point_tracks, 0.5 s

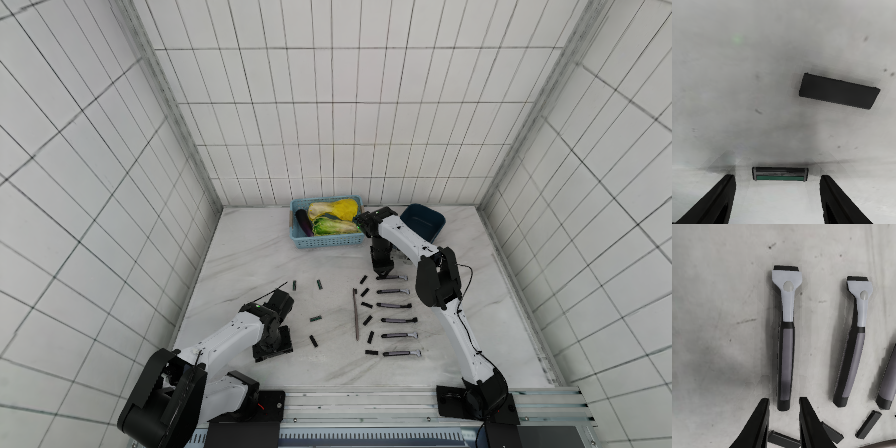R 165 172 982, 15 77 62, 4 63 -78, 22. L -177 378 830, 0 65 76, 96 -22 18, 57. Camera 892, -1 -65 -76
0: (381.2, 248.6, 0.907)
1: (382.0, 268.4, 0.998)
2: (384.0, 277.5, 0.966)
10: (268.9, 337.2, 0.739)
11: (289.1, 347.4, 0.837)
12: (263.4, 355.1, 0.823)

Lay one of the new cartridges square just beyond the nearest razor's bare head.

0: (381.9, 245.8, 0.891)
1: (381.9, 265.1, 0.986)
2: (383.9, 274.4, 0.954)
10: (269.4, 337.9, 0.746)
11: (290.0, 348.2, 0.843)
12: (264.4, 356.1, 0.829)
